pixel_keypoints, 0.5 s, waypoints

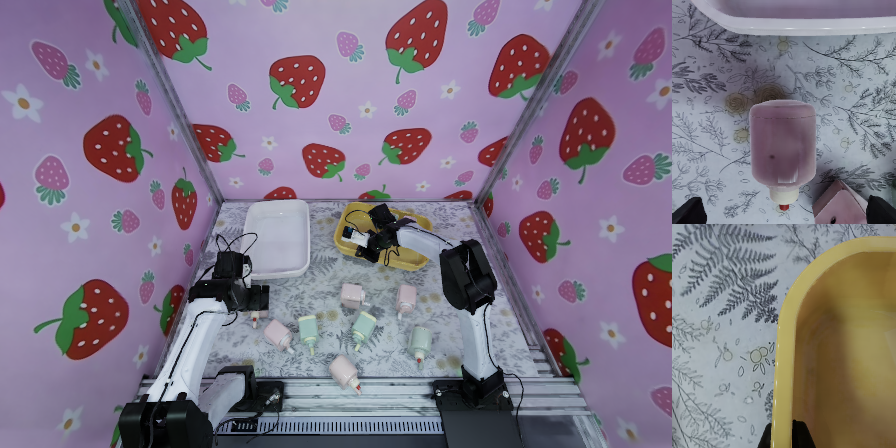R 82 105 986, -51 39 77, 30 -76 58, 7. L -251 224 800, 1 33 94, 100 -5 1, 88. Camera 889, -1 -64 -77

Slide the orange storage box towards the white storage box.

R535530503515551499515546494 L402610504434614504395618500
